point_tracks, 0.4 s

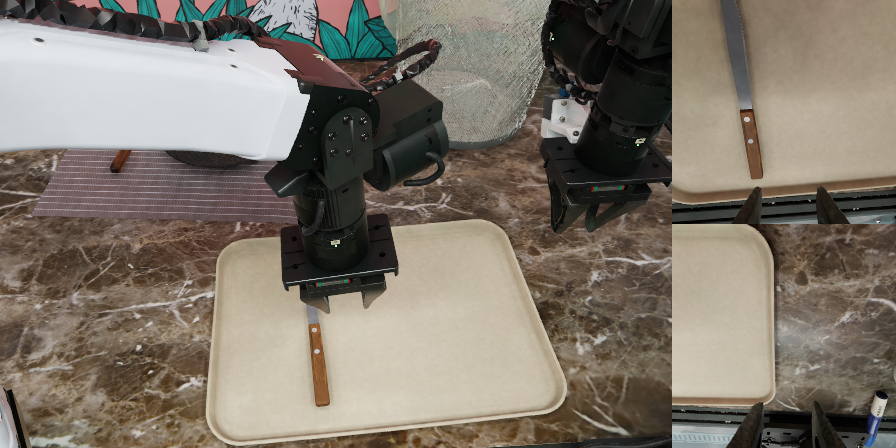R 248 -3 550, 1 67 74, 100 -7 5, 29. L 10 77 536, 10 65 75, 99 -14 -1, 32. Camera 551, -1 -66 -75
0: (620.5, 128.3, 0.461)
1: (552.0, 223.0, 0.548)
2: (598.4, 219.7, 0.551)
10: (333.2, 222.8, 0.445)
11: (371.1, 296.5, 0.535)
12: (320.0, 303.6, 0.536)

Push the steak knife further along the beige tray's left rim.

0: (623.6, 129.6, 0.459)
1: (554.0, 223.8, 0.548)
2: (601.0, 220.3, 0.550)
10: (351.7, 230.9, 0.453)
11: (373.4, 306.3, 0.543)
12: (324.9, 310.2, 0.540)
